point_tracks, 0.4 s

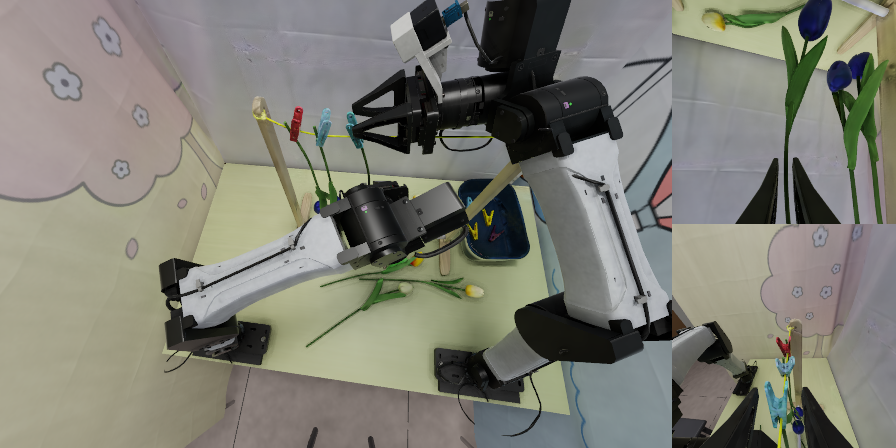R 35 -144 350, -98 8 18, 2 -87 50, 44. L 66 -71 492, -1 -53 85, -99 14 7, 16. Camera 730, -5 -37 -93
0: (454.7, 104.4, 0.328)
1: (362.2, 135.3, 0.334)
2: (360.9, 104.1, 0.366)
10: (380.2, 219.6, 0.390)
11: (360.9, 188.9, 0.493)
12: (379.6, 186.0, 0.491)

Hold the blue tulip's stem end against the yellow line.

0: (488.4, 95.6, 0.306)
1: (386.5, 122.9, 0.314)
2: (386.2, 89.1, 0.344)
10: (379.2, 232.1, 0.374)
11: (352.0, 198.7, 0.478)
12: (386.4, 193.6, 0.473)
